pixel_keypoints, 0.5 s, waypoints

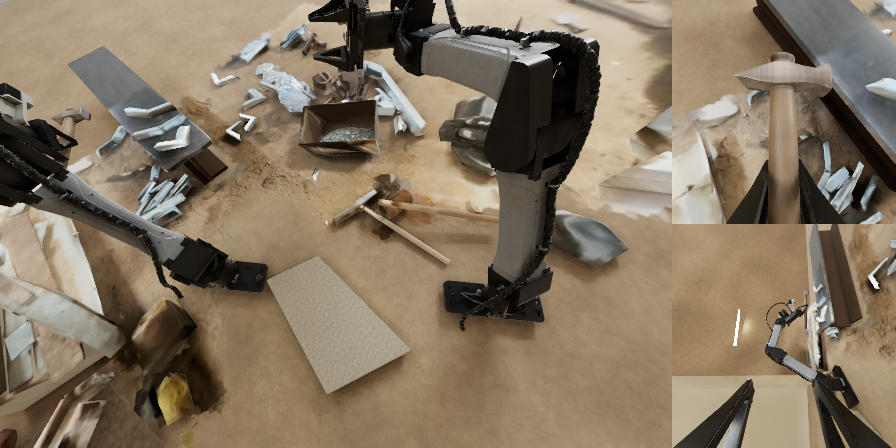R -37 -361 449, -100 9 2, 6 43 90, 63. L -693 -207 594, -8 -23 97, 97 -26 1, 26. Camera 575, -6 -41 -91

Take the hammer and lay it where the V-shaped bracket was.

R543212498477180494484259506 L223412657274410627264414629
